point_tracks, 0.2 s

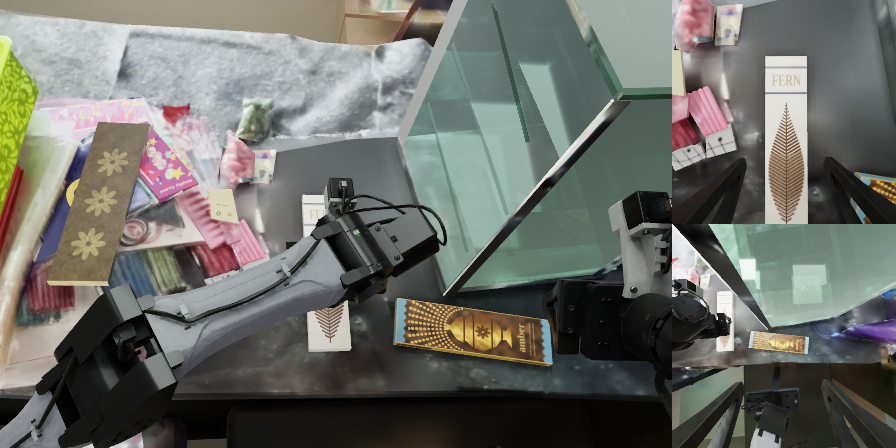R 258 80 608, -11 -8 99, 99 4 12, 84. L -9 56 846, -17 0 99, 99 1 17, 85. Camera 830, 15 -45 -88
0: (671.2, 334.2, 0.489)
1: (542.7, 302.4, 0.602)
2: (640.7, 304.6, 0.614)
10: (344.9, 270.6, 0.728)
11: (366.0, 264.4, 0.855)
12: (292.0, 264.2, 0.837)

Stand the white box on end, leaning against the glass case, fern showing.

0: (671.2, 334.2, 0.489)
1: (543.0, 302.4, 0.602)
2: (640.5, 304.6, 0.614)
10: (344.8, 270.4, 0.730)
11: (363.4, 261.8, 0.858)
12: (290.7, 262.2, 0.838)
